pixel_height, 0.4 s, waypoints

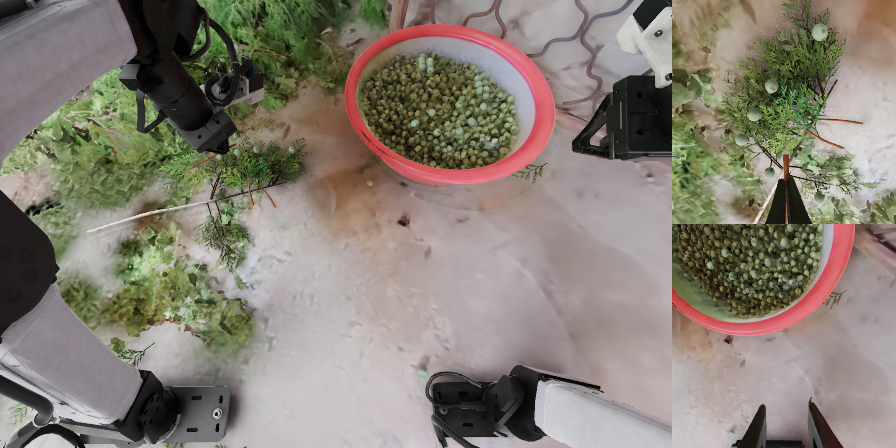R 290 290 229, -2 92 39, 100 1 2, 28. L -184 438 333, 13 99 10, 68 -2 -73, 0. Camera 564, 1 91 41, 100 -1 0

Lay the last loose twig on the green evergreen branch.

R597143274500500500501 L252143104501501501500
